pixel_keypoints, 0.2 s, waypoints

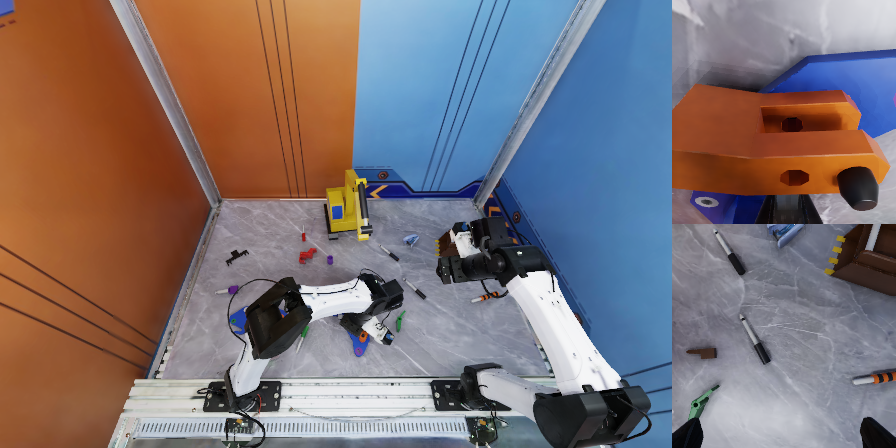R 328 125 756, -6 22 97, 99 -11 9, 91. L 48 302 847, -17 53 83, -56 64 -53, 16. Camera 874, 0 -65 -76

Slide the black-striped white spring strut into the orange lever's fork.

R643563500598571500638564500 L528632497516652502520645492
